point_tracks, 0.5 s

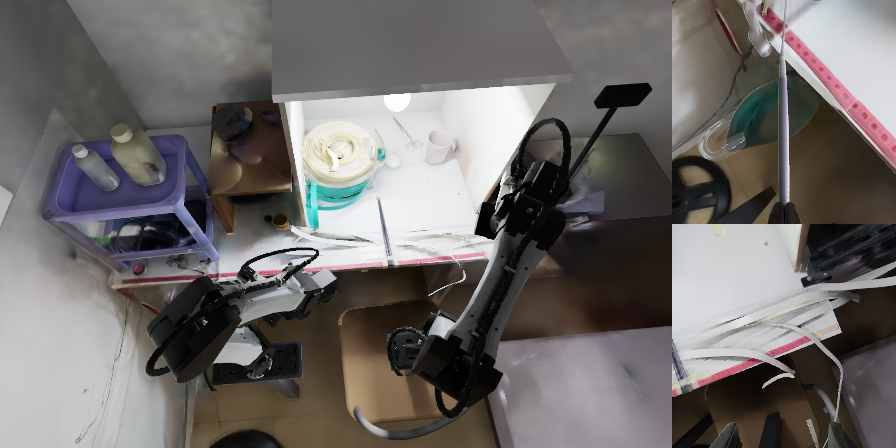R 328 2 777, 15 2 99, 96 23 -15, 48. L -187 186 929, -60 8 80, 53 -71 47, 3. Camera 938, -2 -49 -87
0: (511.5, 223.9, 0.659)
1: (476.6, 221.1, 0.782)
2: (510.0, 228.8, 0.772)
10: (284.5, 302.8, 0.834)
11: (263.7, 295.0, 0.935)
12: (258.0, 302.3, 0.924)

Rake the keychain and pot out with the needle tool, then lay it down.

0: (511.4, 223.9, 0.659)
1: (476.4, 221.1, 0.782)
2: (510.1, 228.8, 0.772)
10: (303.1, 296.6, 0.723)
11: (297.7, 275.4, 0.838)
12: (289.5, 279.2, 0.835)
